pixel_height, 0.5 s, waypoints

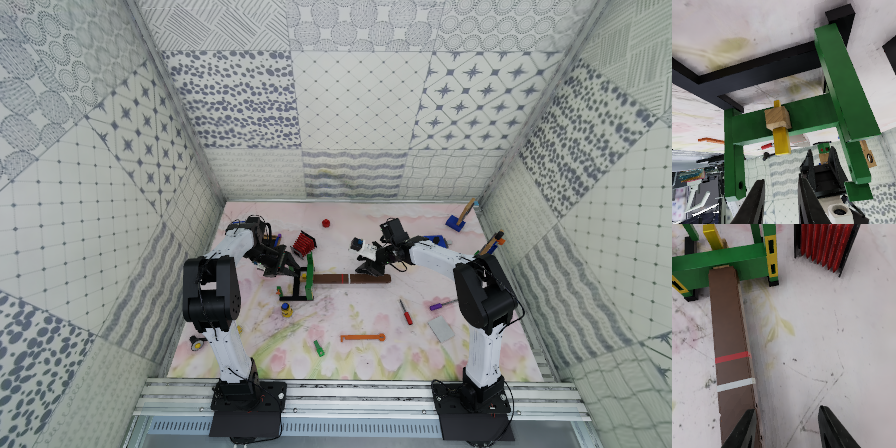R 83 834 483, -69 72 14, 19 0 98, 42. L -136 805 442, 70 72 -4, 21 -15 96, 24. Camera 906, 0 78 62, 100 0 0

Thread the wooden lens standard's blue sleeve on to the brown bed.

R389235096503585483491 L302264150563575502501
